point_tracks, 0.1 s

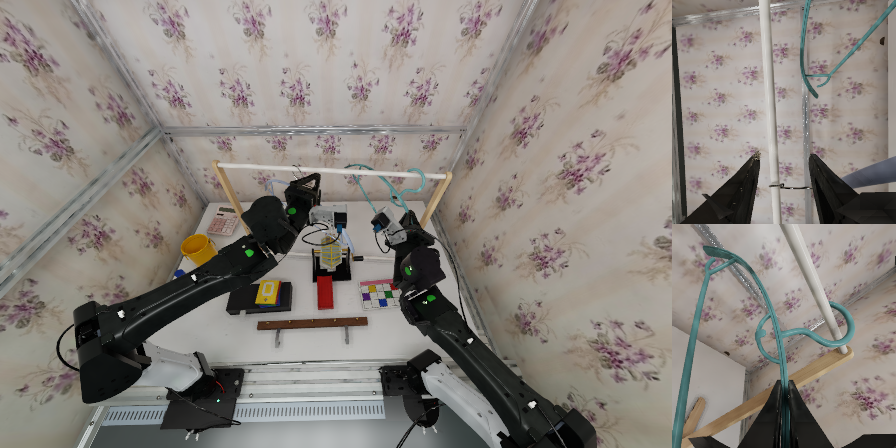R 195 -23 574, 22 -83 51, 55 -33 -77, 7. L -49 -98 547, 40 -76 52, -3 55 83, 51. Camera 791, 1 -64 -77
0: (407.7, 256.5, 0.513)
1: (405.9, 217.0, 0.584)
2: (414.2, 213.3, 0.564)
10: (292.4, 220.9, 0.485)
11: (317.0, 194.4, 0.576)
12: (315.7, 174.6, 0.517)

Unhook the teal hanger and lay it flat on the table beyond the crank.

0: (407.7, 256.5, 0.513)
1: (406.9, 216.6, 0.582)
2: (413.0, 213.8, 0.566)
10: (292.7, 218.0, 0.481)
11: (317.3, 191.0, 0.571)
12: (315.7, 171.2, 0.512)
